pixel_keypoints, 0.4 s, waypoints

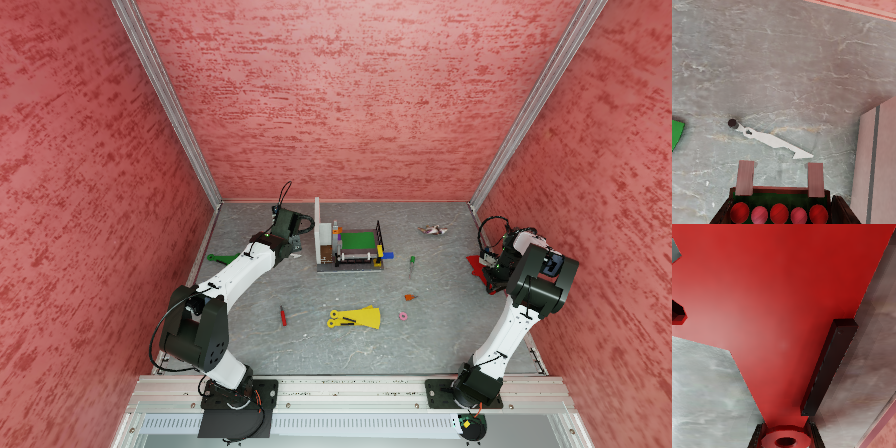R 550 230 961, 0 77 64, 100 -6 7, 26. L -170 56 896, -16 -3 99, 97 -19 15, 51. Camera 892, 1 -64 -77

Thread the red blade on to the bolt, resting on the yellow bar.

R668563500652598501658597499 L459551432462542438453546443
